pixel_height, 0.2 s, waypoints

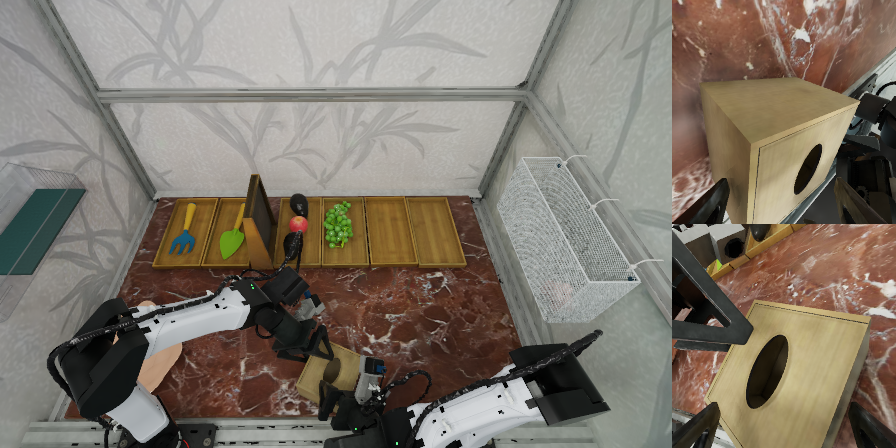R 11 801 213, -40 55 73, 85 52 8, 93. L -43 793 276, 60 75 -29, 74 -65 -15, 74. Camera 886, 0 77 64, 100 0 0

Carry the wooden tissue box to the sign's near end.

R339387088499500501499 L317357091500498502501
